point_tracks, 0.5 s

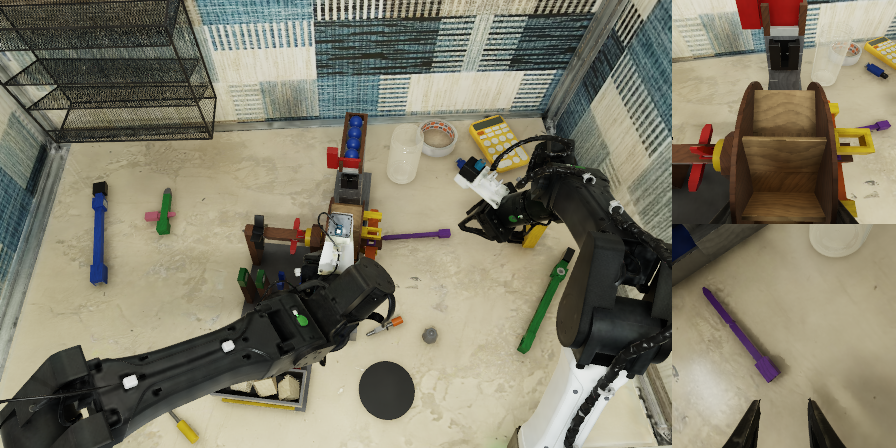R 256 -8 880, -52 16 84, 61 -61 50, 34. L 8 55 747, 10 -43 90, 99 11 -6, 58. Camera 827, -1 -49 -87
0: (523.7, 208.0, 0.780)
1: (463.0, 228.8, 0.866)
2: (476.1, 211.6, 0.894)
10: (333.0, 301.1, 0.640)
11: (364.8, 260.8, 0.745)
12: (316.9, 255.3, 0.750)

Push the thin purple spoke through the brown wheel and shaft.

0: (524.0, 199.1, 0.795)
1: (464.4, 233.1, 0.861)
2: (464.7, 209.4, 0.890)
10: (333.0, 301.3, 0.640)
11: (352.0, 259.5, 0.746)
12: (329.5, 256.9, 0.748)
